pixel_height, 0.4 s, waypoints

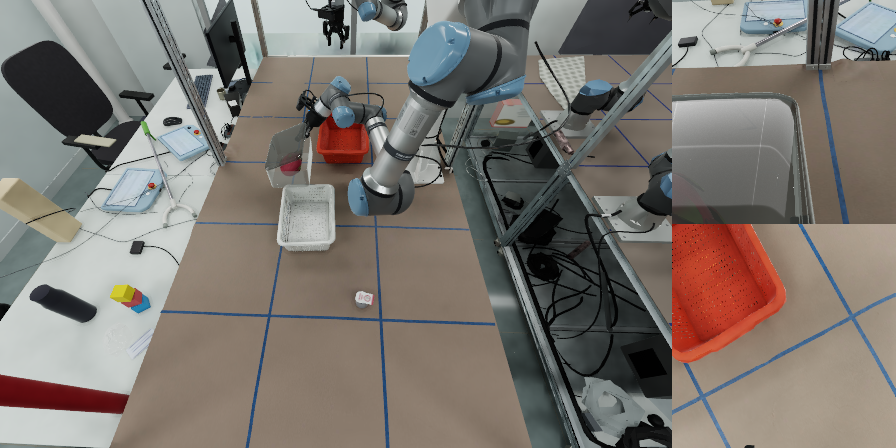R -14 650 1585, -4 100 -6, -84 -1 54, 69. L -187 813 1060, -65 76 -3, 3 6 100, 3. Camera 1022, -2 81 58, 100 2 0

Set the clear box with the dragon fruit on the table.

R337048372500491500501 L296134209500500500497
